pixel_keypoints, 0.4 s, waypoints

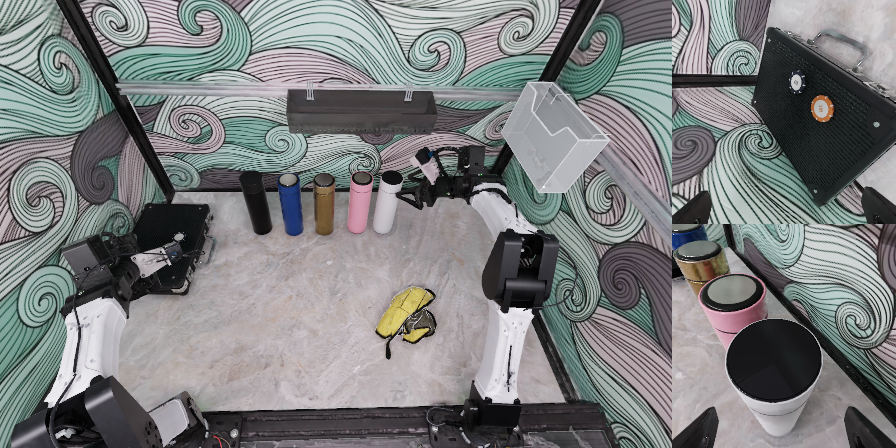R 200 -107 902, -78 -9 62, 51 -66 55, 83. L -455 77 744, -21 -24 95, 29 91 29, 98. Camera 828, 2 -64 -77

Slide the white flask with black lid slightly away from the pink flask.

R593446541547460540560432534 L285580501320583502294513499
